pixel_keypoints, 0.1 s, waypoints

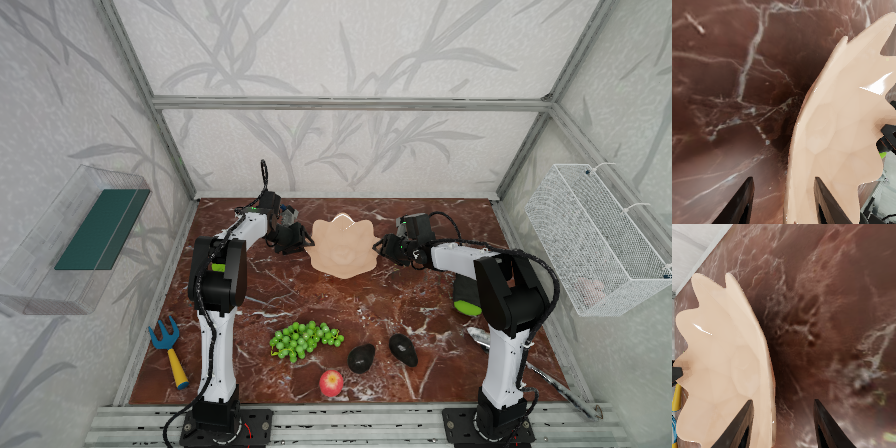R 141 82 1028, -54 6 84, 77 44 46, 45. L -93 69 1029, 62 33 72, 78 -40 -49, 45. Camera 893, 1 -64 -77

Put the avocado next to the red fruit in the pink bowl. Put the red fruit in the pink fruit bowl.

R584543450548535457560547454 L431519441471530442453543450
